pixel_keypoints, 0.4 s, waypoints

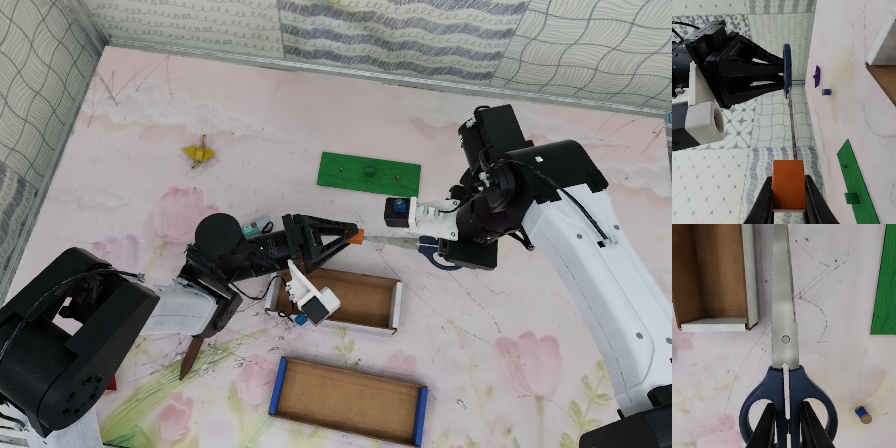R 157 30 675, -21 33 92, 15 -92 36, 18. L 17 15 685, 97 -23 12, -3 36 93, 21. Camera 767, 1 -35 -94

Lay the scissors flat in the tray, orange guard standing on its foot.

R646490500604547502606516498 L438543499517519496519507503
